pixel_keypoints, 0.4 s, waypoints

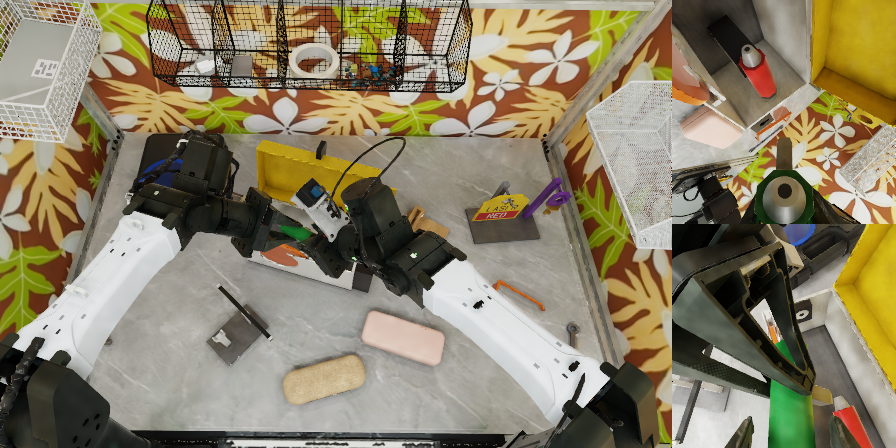R -44 24 681, -68 -6 73, 57 -66 48, 45. L -76 11 692, 76 17 63, 37 -91 -20, 24. Camera 834, 1 -46 -89

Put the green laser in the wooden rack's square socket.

R526531499472527515480516483 L393491500459501503454517497
